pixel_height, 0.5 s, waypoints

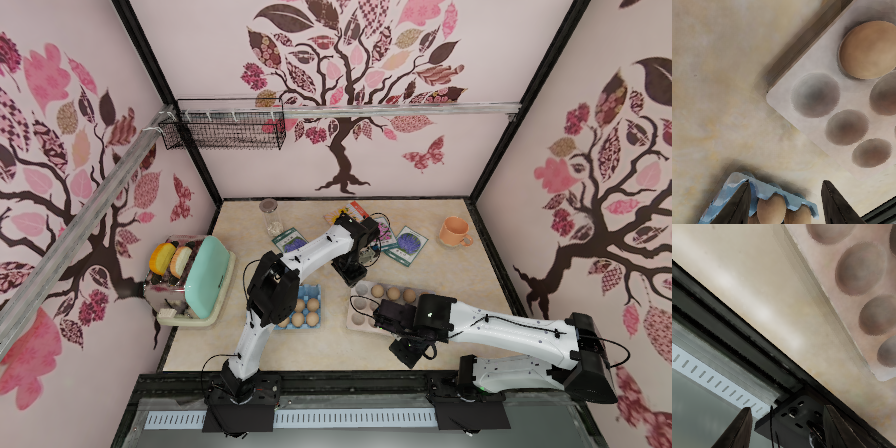R 179 764 200, 0 100 0, 71 0 70, 49. L 30 784 423, -2 100 -2, 57 0 -82, 50. Camera 888, -1 77 64, 100 1 0

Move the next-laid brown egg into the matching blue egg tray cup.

R407351124500500500501 L376282092505498494499
